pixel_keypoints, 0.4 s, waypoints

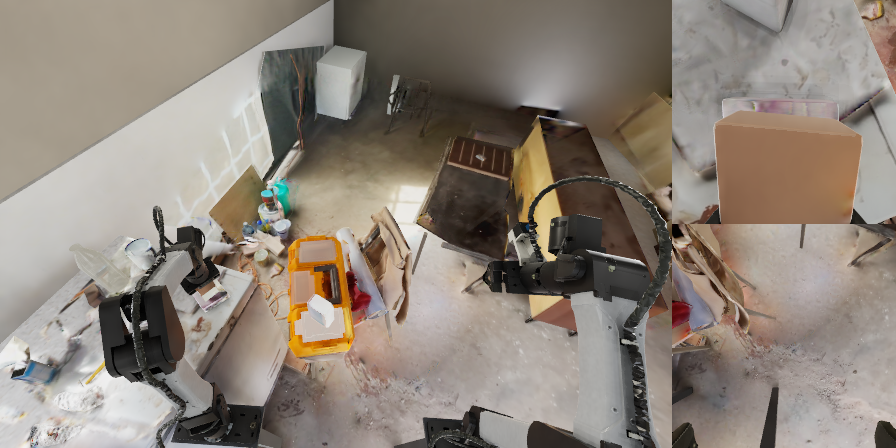R 391 125 623, 2 22 98, 100 4 -3, 93. L -420 186 867, -24 46 86, 71 -52 47, 54. Camera 865, 1 -66 -75

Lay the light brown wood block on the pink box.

R708580500 L362576518374588504364597527
